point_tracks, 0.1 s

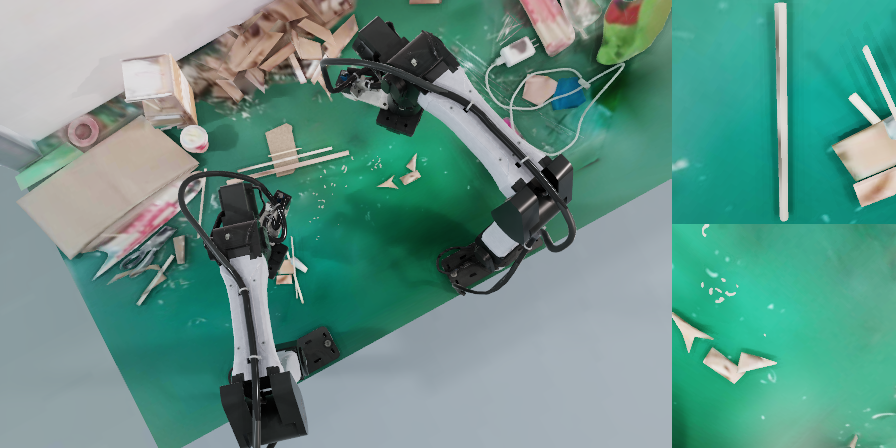R 111 -187 1059, 1 10 99, 35 -93 10, 40. L -140 57 1139, 1 12 99, 90 42 -6, 30. Camera 1225, 0 -10 -99
0: (407.5, 94.7, 0.939)
1: (394.1, 132.2, 1.056)
2: (405.7, 100.8, 1.061)
10: (251.3, 249.8, 1.020)
11: (273.1, 260.3, 1.137)
12: (249.0, 248.9, 1.140)

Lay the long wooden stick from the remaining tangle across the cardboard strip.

0: (407.4, 94.7, 0.939)
1: (394.1, 132.5, 1.056)
2: (405.8, 100.8, 1.062)
10: (251.9, 250.1, 1.022)
11: (273.2, 260.8, 1.140)
12: (249.5, 249.5, 1.143)
